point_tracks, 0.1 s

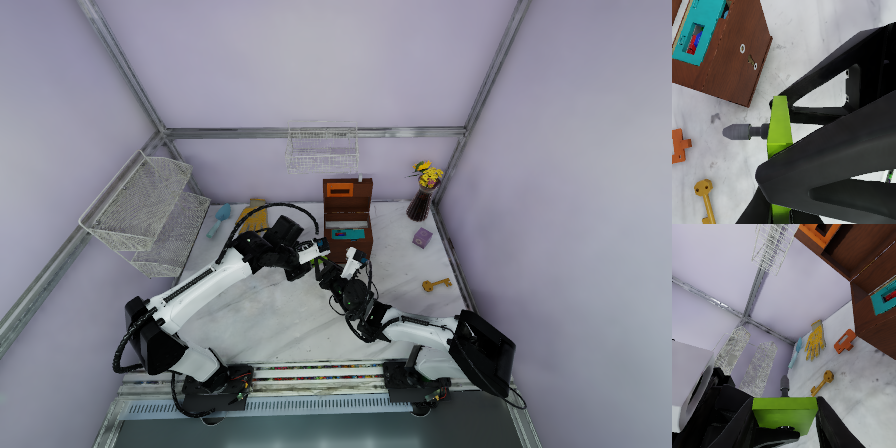R -42 111 752, -53 -65 55, 45 33 83, 44. L -85 130 766, 44 33 84, 35 80 -50, 8. Camera 904, 0 -63 -78
0: (343.8, 291.8, 0.686)
1: (316.8, 258.3, 0.726)
2: (327.1, 262.6, 0.778)
10: (285.2, 257.5, 0.666)
11: (310.1, 269.8, 0.759)
12: (307.5, 262.0, 0.773)

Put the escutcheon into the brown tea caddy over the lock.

0: (343.7, 291.9, 0.685)
1: (317.2, 258.6, 0.727)
2: (326.4, 262.4, 0.774)
10: (285.5, 257.4, 0.666)
11: (310.6, 271.3, 0.757)
12: (307.0, 260.4, 0.776)
